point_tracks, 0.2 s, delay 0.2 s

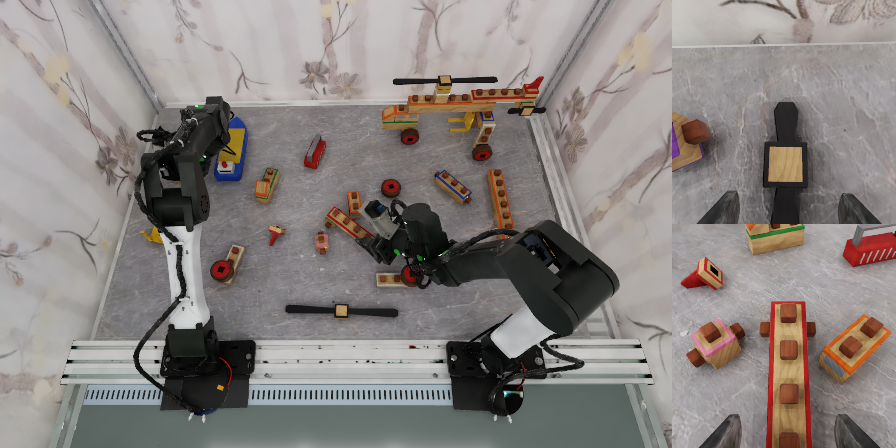R 73 20 916, -68 -19 71, 58 -73 37, 57. L -406 -149 1032, -69 33 65, 4 -88 48, 57. Camera 879, -2 -47 -88
0: (407.9, 243.7, 0.831)
1: (357.8, 244.3, 0.902)
2: (375.6, 220.6, 0.930)
10: (205.7, 148.2, 0.954)
11: (188.0, 157.1, 1.050)
12: (181.6, 180.3, 1.014)

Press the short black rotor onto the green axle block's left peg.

0: (407.8, 243.6, 0.831)
1: (357.7, 244.3, 0.902)
2: (375.6, 220.4, 0.930)
10: (205.4, 147.6, 0.951)
11: (187.6, 156.0, 1.047)
12: (181.4, 179.6, 1.011)
